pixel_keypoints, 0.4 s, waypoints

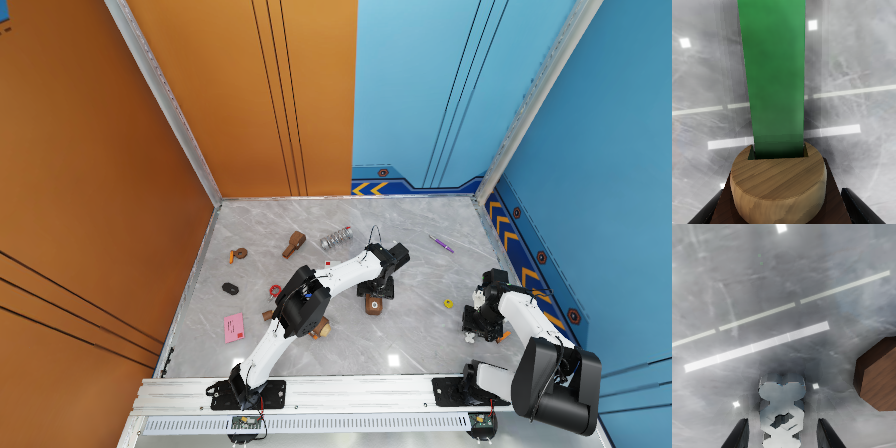R 417 328 844, 1 64 77, 94 24 -22, 43. L 127 237 921, 4 59 81, 99 7 -10, 68. Camera 892, -2 -63 -78

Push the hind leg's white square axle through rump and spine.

R649637513621653513646664511 L540583502552608501524604502
